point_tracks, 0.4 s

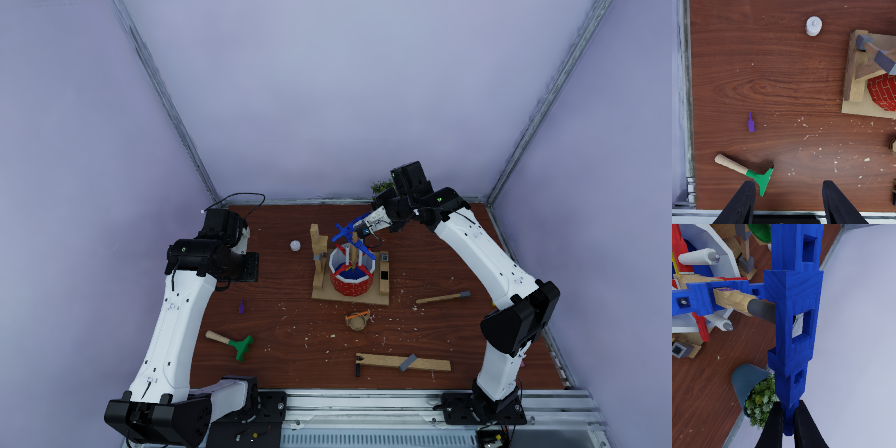R 106 -33 790, -43 4 90, -48 -86 -19, 10. L -228 119 721, 2 27 96, 100 -2 -2, 50. Camera 895, -3 -64 -77
0: (401.4, 208.5, 0.681)
1: (376.5, 217.0, 0.793)
2: (371.5, 207.5, 0.787)
10: (227.9, 264.4, 0.606)
11: (260.1, 270.5, 0.721)
12: (232.7, 270.9, 0.722)

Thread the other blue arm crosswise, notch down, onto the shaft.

0: (400.1, 211.1, 0.691)
1: (374.6, 217.3, 0.801)
2: (371.3, 211.2, 0.797)
10: (227.8, 264.4, 0.606)
11: (260.0, 270.4, 0.721)
12: (232.7, 270.9, 0.722)
